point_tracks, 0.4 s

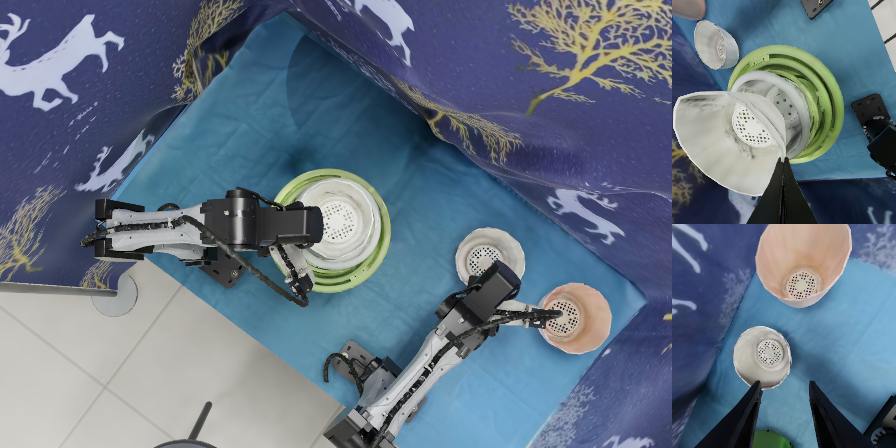R 298 143 1504, 44 -4 90, -16 98 12, 50. L -66 13 1405, 33 4 94, -88 37 29, 1. Camera 1690, 0 -10 -99
0: (476.4, 308.4, 1.396)
1: (497.8, 282.0, 1.500)
2: (491.1, 318.1, 1.508)
10: (270.9, 228.6, 1.292)
11: (293.3, 233.6, 1.408)
12: (304.0, 229.1, 1.402)

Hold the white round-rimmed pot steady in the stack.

0: (474.7, 316.2, 1.355)
1: (500.0, 292.7, 1.458)
2: (492.1, 329.8, 1.463)
10: (267.2, 228.0, 1.280)
11: (293.6, 232.4, 1.394)
12: (303.4, 228.2, 1.387)
